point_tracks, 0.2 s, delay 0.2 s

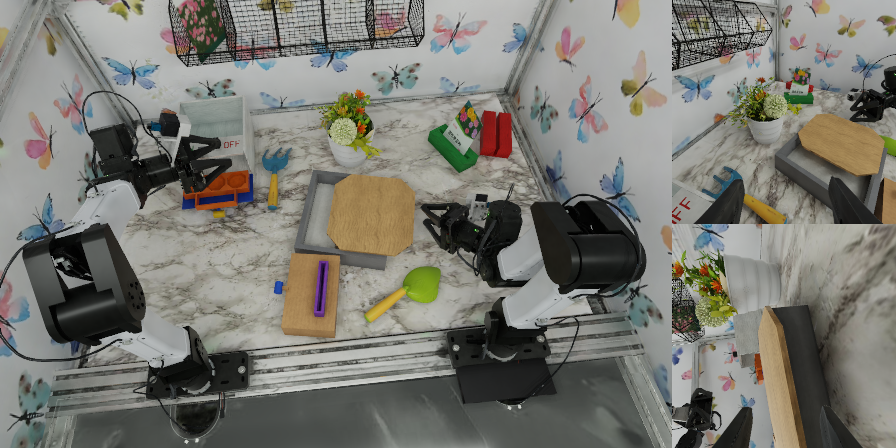R 213 -19 914, -66 -41 63, 24 68 69, 48. L -234 -140 788, 88 -34 34, 47 74 -48, 60. Camera 860, -3 -51 -86
0: (473.8, 238.5, 0.838)
1: (427.1, 205.3, 0.890)
2: (429.3, 225.8, 0.938)
10: (156.8, 171.8, 0.747)
11: (225.6, 167.5, 0.769)
12: (212.4, 141.1, 0.807)

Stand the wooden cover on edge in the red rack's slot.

0: (466.2, 234.9, 0.845)
1: (421.5, 200.3, 0.895)
2: (423.6, 220.9, 0.944)
10: (157.5, 172.9, 0.750)
11: (226.1, 168.7, 0.772)
12: (212.8, 142.3, 0.810)
